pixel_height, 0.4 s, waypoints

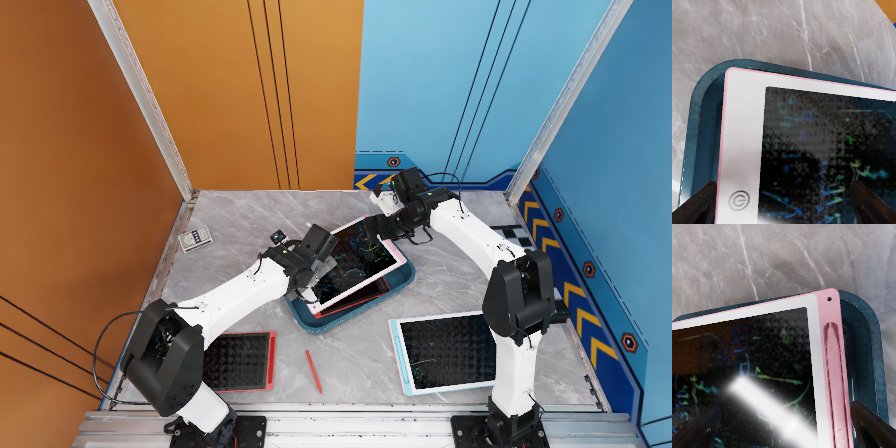R 108 721 564, -48 83 27, 83 35 43, 95. L -68 739 462, 0 84 55, 78 -35 53, 95. Camera 875, 0 77 64, 100 0 0

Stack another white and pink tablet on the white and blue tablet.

R382243157495502502499 L320271154502504494499
